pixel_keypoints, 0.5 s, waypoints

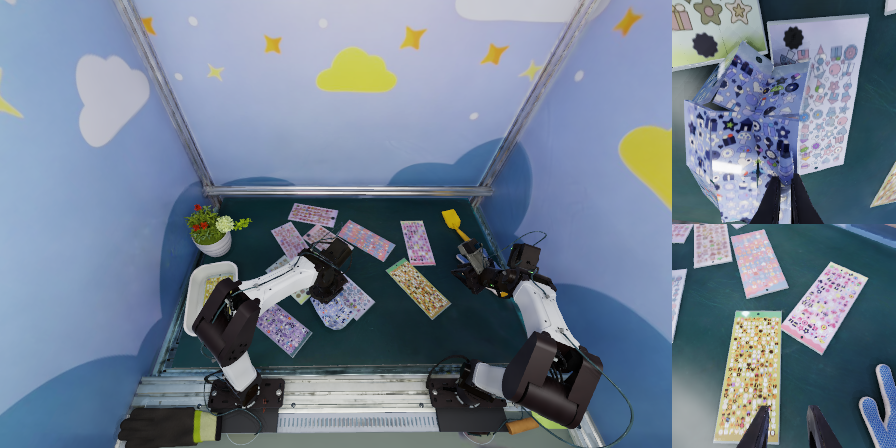R 379 143 848, -45 -5 89, 81 -44 38, 28. L -6 219 871, 19 52 84, 76 -61 21, 9. Camera 893, 1 -64 -77

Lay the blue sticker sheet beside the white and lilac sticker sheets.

R659582499617573501625564497 L494582519503598516499604518
